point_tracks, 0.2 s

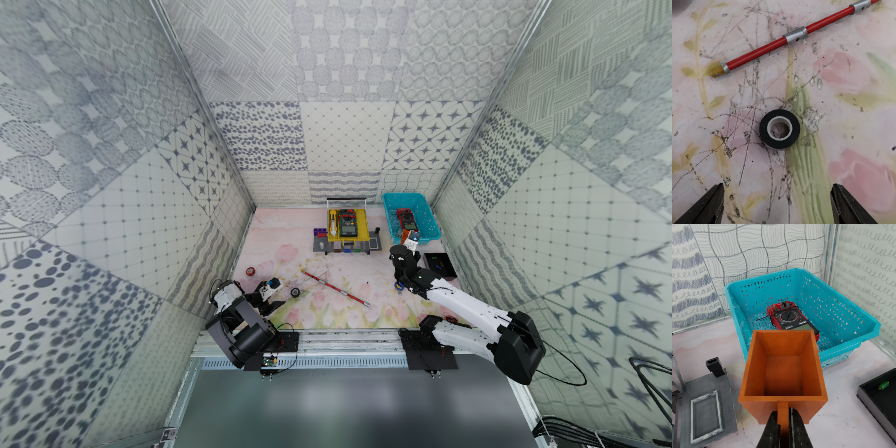R 295 91 800, 34 -47 81, 92 33 -20, 6. L -243 306 805, 63 13 76, 52 66 -54, 69. Camera 887, 0 -63 -77
0: (403.9, 263.3, 0.702)
1: (402.3, 244.2, 0.803)
2: (408.3, 246.4, 0.798)
10: (252.0, 300.8, 0.713)
11: (283.1, 305.0, 0.780)
12: (275.7, 286.8, 0.829)

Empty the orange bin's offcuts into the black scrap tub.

0: (391.9, 262.3, 0.766)
1: (385.9, 243.6, 0.866)
2: (390.3, 244.2, 0.866)
10: (252.0, 300.8, 0.713)
11: (283.2, 305.0, 0.780)
12: (275.7, 286.7, 0.829)
